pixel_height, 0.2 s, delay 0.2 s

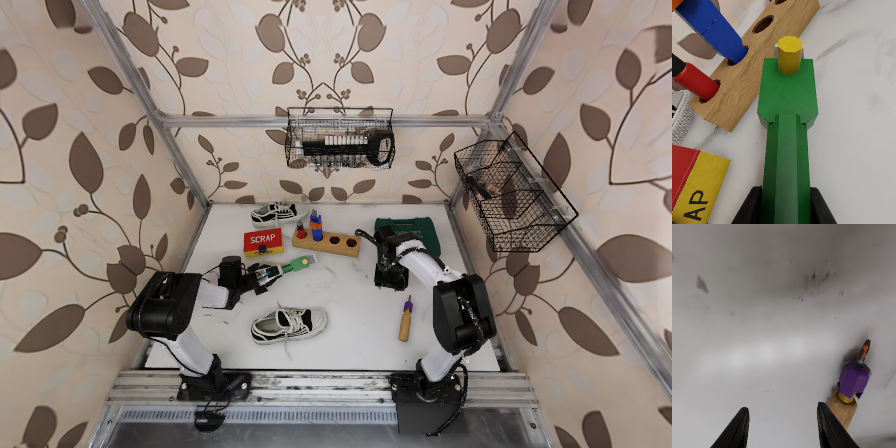R 163 823 401, 1 100 0, 98 -1 -20, 46. L -225 861 479, 67 47 57, 36 47 -81, 28. Camera 912, -1 77 63, 100 1 0

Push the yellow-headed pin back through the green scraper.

R408296088501510501501 L266277047475492490472
